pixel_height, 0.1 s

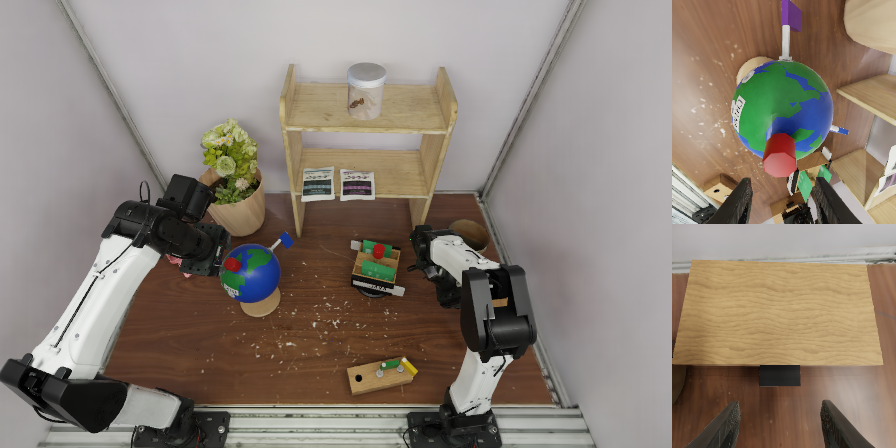R 336 812 423, 64 77 -7, -9 -2 -100, 57. L -248 611 409, 18 92 34, 17 -37 91, 47. Camera 883, 0 77 64, 100 0 0

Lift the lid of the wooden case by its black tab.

R464297056502499500501 L223259272500500500501
